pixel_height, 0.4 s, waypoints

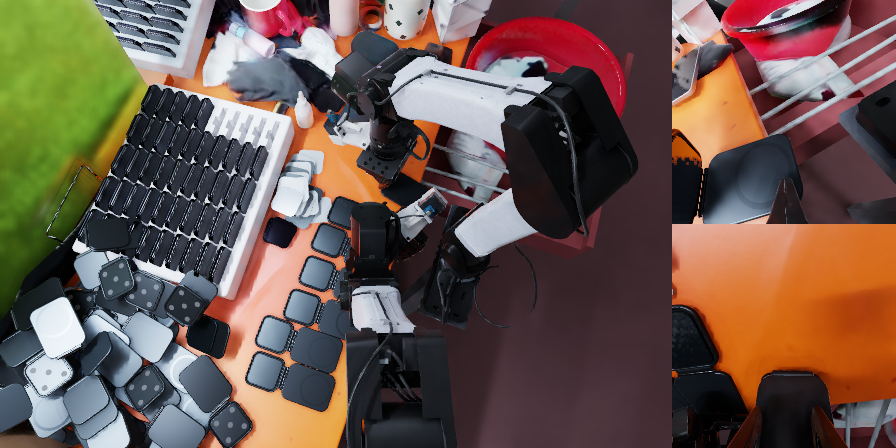R 91 717 320, 8 100 -5, 52 0 85, 37. L 141 754 263, 53 48 71, 67 27 -69, 0. Camera 770, 0 96 29, 100 0 0

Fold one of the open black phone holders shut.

R398183023491499486499 L410212004495497501500
